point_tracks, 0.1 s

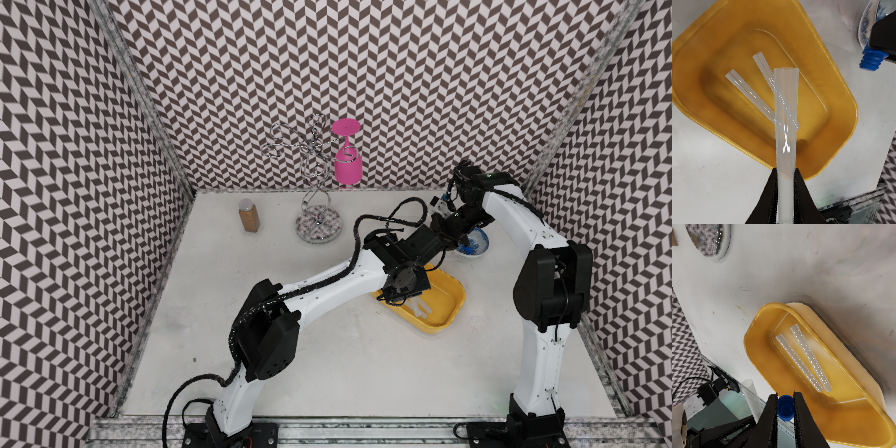R 230 61 892, -54 57 61, 84 32 44, 14. L 174 154 831, 33 37 87, 92 -33 -21, 13. Camera 878, -1 -63 -78
0: (462.8, 220.6, 0.818)
1: (421.6, 246.0, 0.885)
2: (431.4, 250.0, 0.900)
10: (400.8, 277.0, 0.727)
11: (416.3, 287.2, 0.827)
12: (403.0, 291.3, 0.834)

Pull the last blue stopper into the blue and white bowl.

0: (477.1, 218.9, 0.813)
1: (440.5, 244.2, 0.896)
2: (446.7, 245.6, 0.904)
10: (407.4, 273.2, 0.734)
11: (417.1, 282.8, 0.839)
12: (409.4, 286.3, 0.841)
